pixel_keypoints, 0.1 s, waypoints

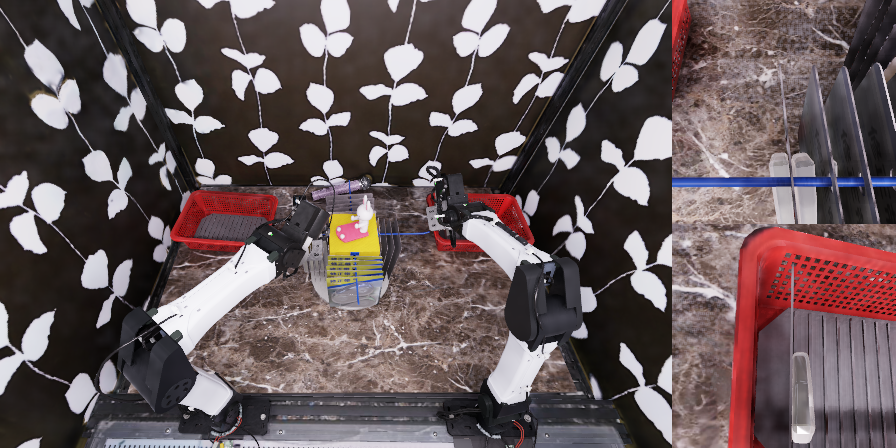R 316 -25 950, 22 -4 97, 96 -17 -22, 3. L -82 46 813, -1 -4 100, 100 0 1, 30. Camera 874, 1 -63 -78

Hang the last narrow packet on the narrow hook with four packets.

R616482481608482483613481484 L462533485481526488452527487
